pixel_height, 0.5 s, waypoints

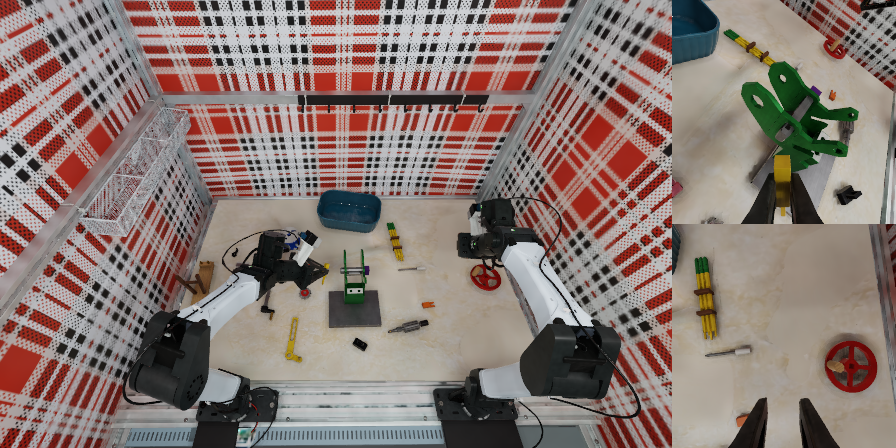R 376 699 491, 1 85 53, 100 2 -5, 22. L -38 732 437, 79 51 34, 55 -36 -76, 9. Camera 895, 0 77 64, 100 0 0

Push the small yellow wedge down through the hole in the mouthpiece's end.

R466248196500500500499 L337254223549547459491
